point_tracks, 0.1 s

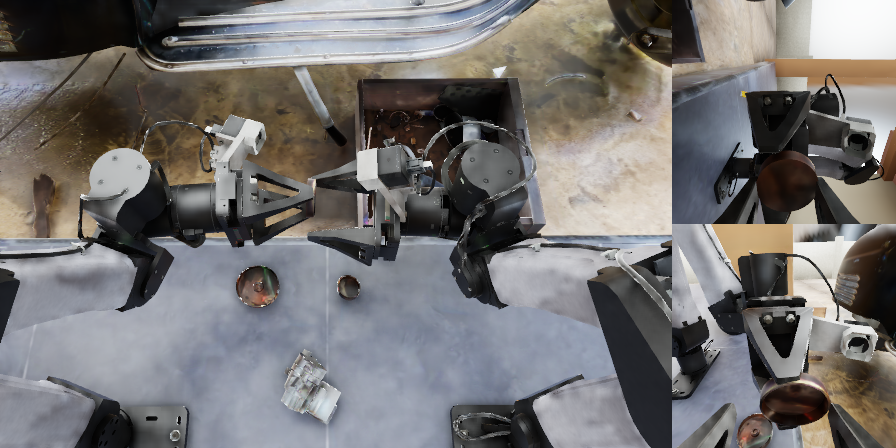R -18 -18 587, -100 -3 3, 4 -91 40, 66. L -38 -25 581, 100 -7 4, 1 -39 -92, 40. Camera 884, 1 -37 -93
0: (425.1, 211.6, 0.584)
1: (318.5, 243.1, 0.570)
2: (322.6, 175.5, 0.605)
10: (196.6, 209.1, 0.576)
11: (301.0, 190.0, 0.553)
12: (303.9, 212.3, 0.608)

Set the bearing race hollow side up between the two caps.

0: (424.1, 205.5, 0.579)
1: (315.8, 234.2, 0.566)
2: (321.9, 166.1, 0.599)
10: (196.6, 209.0, 0.576)
11: (301.3, 192.1, 0.558)
12: (303.7, 210.4, 0.603)
